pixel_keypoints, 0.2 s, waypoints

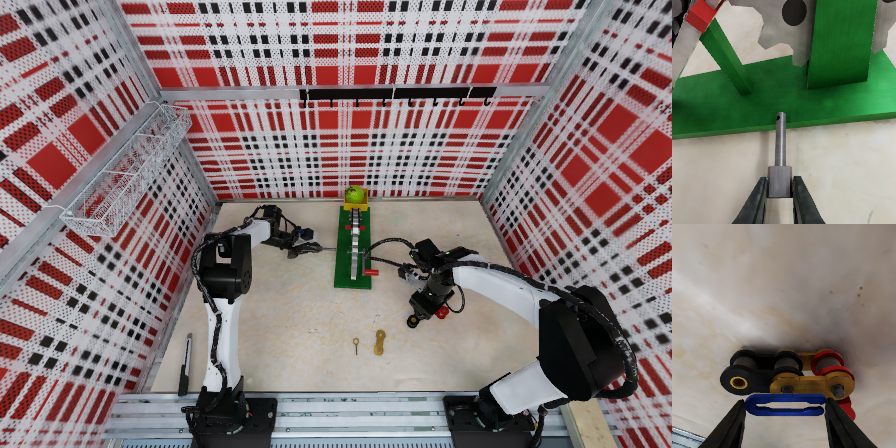R 259 243 760, 1 65 76, 78 -48 40, 56. L -71 83 919, 88 25 41, -6 90 -43, 18. Camera 806, -1 -64 -77

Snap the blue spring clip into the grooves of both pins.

R600597506581635509595616501 L448524499480540504481531497
